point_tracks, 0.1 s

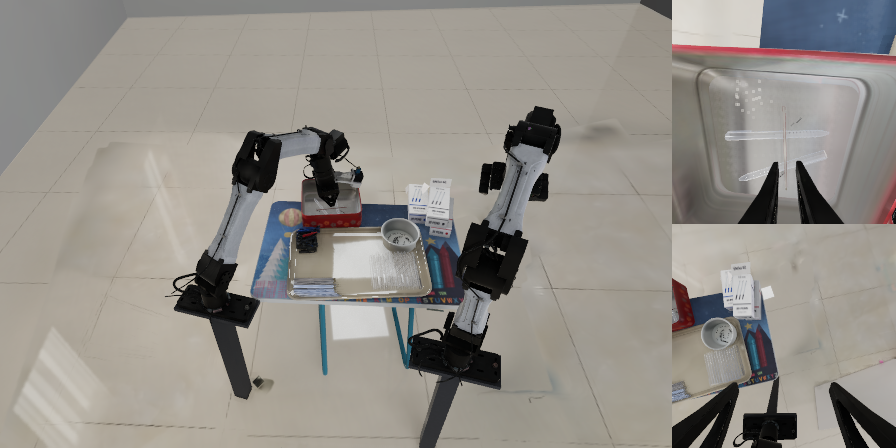R 399 -71 1020, 14 33 93, 97 16 -21, 95. L -16 -73 1410, 17 68 71, 14 70 -70, 19. Camera 953, 0 -73 -68
0: (520.3, 170.8, 0.908)
1: (482.1, 189.9, 1.032)
2: (533.6, 197.1, 1.008)
10: (324.2, 172.8, 1.324)
11: (331.9, 205.4, 1.396)
12: (330.3, 197.3, 1.424)

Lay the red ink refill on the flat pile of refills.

0: (520.3, 170.8, 0.908)
1: (482.1, 189.9, 1.031)
2: (533.5, 197.0, 1.008)
10: (323.6, 173.6, 1.329)
11: (331.7, 206.1, 1.400)
12: (330.0, 198.0, 1.428)
